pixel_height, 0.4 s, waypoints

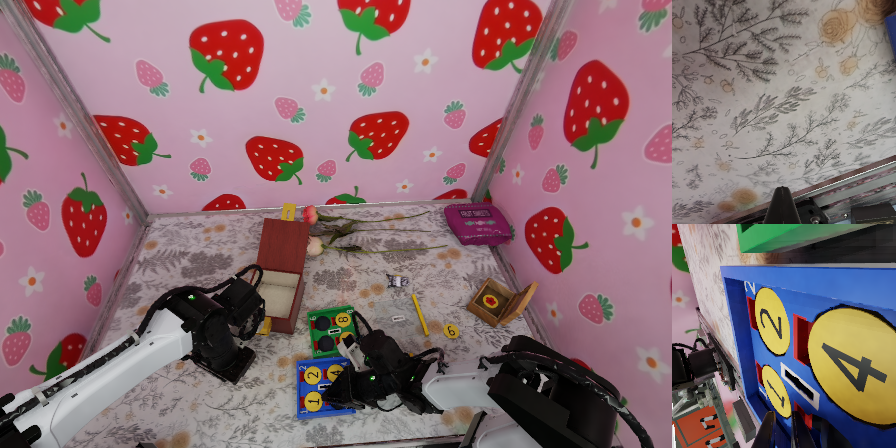R -18 776 207, -82 57 -7, 57 82 2, 12. L -215 697 233, -1 100 -2, 90 0 -44, 0. Camera 810, 0 73 68, 100 0 0

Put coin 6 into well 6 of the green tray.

R336390074502498504499 L233372114500500500500
